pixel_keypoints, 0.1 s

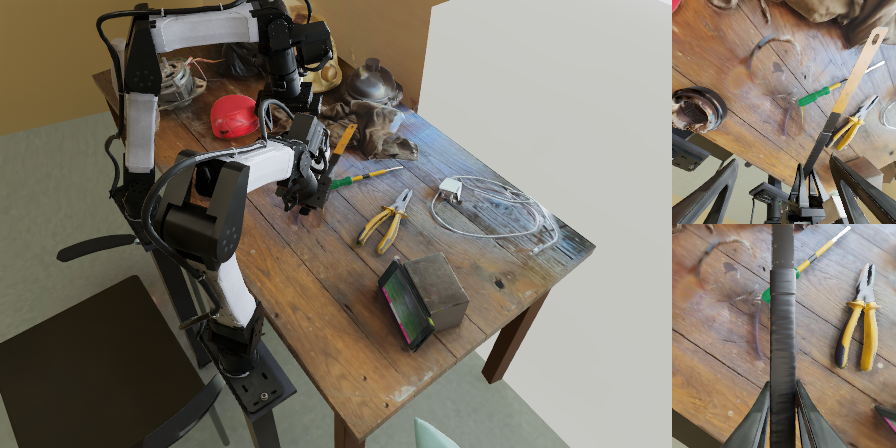R -51 -50 1095, 16 26 95, 94 26 -23, 23. L -96 -214 1122, 8 65 76, 99 2 -12, 91. Camera 891, 0 -66 -75

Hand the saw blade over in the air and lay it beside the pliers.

R471426531485454523492461526 L445285500480355500428355501
